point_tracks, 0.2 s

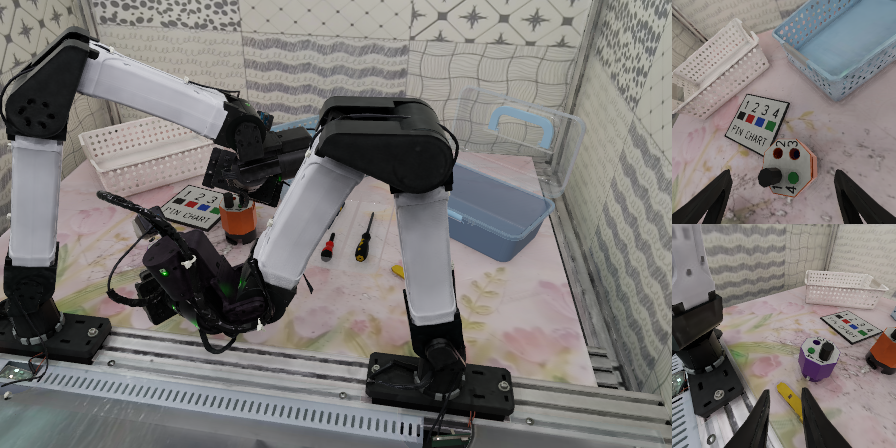R -265 70 771, -65 -19 74, 73 -42 53, 28. L -171 -76 957, -24 4 97, 93 29 22, 85. Camera 638, 0 -81 -59
0: (192.2, 295.1, 0.682)
1: (141.0, 279.1, 0.758)
2: (170.8, 264.0, 0.784)
10: (247.8, 174.1, 0.841)
11: (270.3, 191.3, 0.969)
12: (214.5, 173.5, 0.946)

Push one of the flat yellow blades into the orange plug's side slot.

0: (192.0, 295.2, 0.682)
1: (140.9, 279.1, 0.758)
2: (171.0, 263.9, 0.784)
10: (247.9, 157.9, 0.839)
11: (272.7, 190.9, 0.959)
12: (220.9, 163.1, 0.951)
